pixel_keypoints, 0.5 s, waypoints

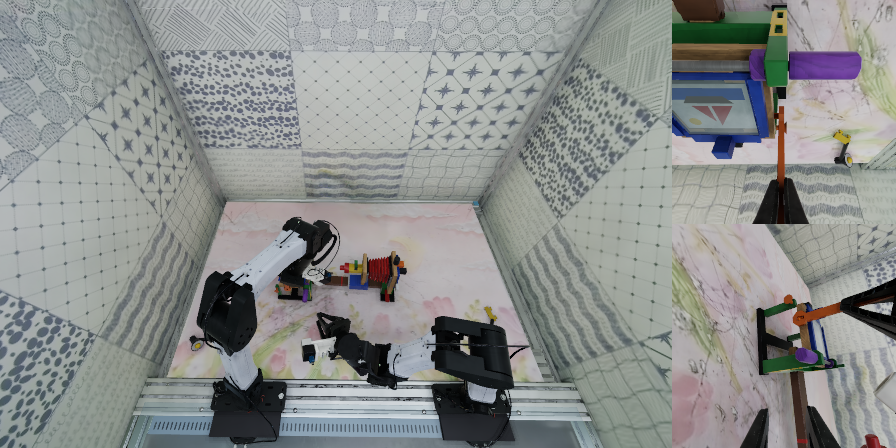R -45 286 808, -65 -36 67, 11 -91 -39, 25. L -152 167 829, -40 54 74, -6 79 -61, 4. Camera 906, 0 -62 -78

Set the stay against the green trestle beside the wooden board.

R512683500484650498486636503 L463552507451582507451575501
